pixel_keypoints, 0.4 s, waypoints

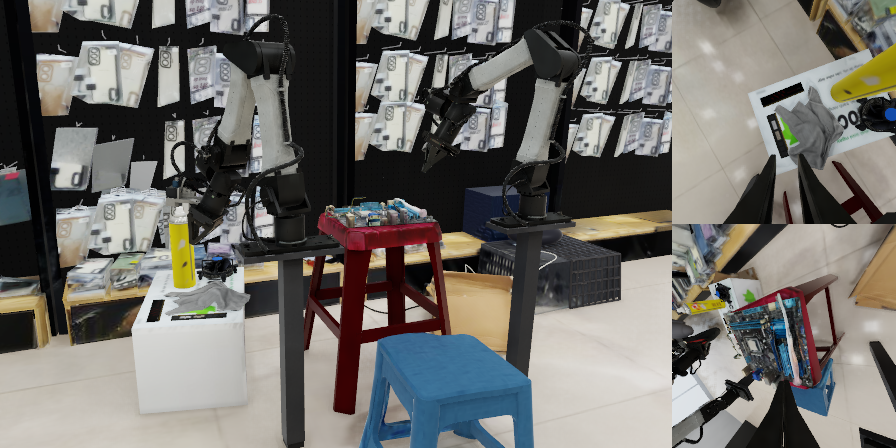R 245 -153 1478, -49 85 18, 87 48 14, 0. L -342 35 1308, -49 82 30, 18 -23 95, 23. Camera 784, 1 -97 -25

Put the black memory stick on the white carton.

done
